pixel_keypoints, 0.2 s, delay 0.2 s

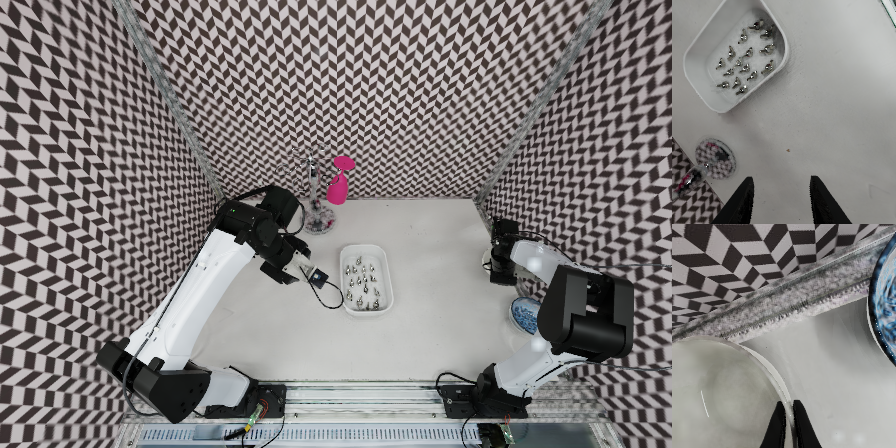R 546 174 797, 50 49 72, -30 87 -39, 7. L -87 113 602, 30 50 81, -54 79 -29, 41. Camera 797, -1 -63 -78

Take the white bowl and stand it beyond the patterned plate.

R664562514665578510664586515 L441538500457586498473551502
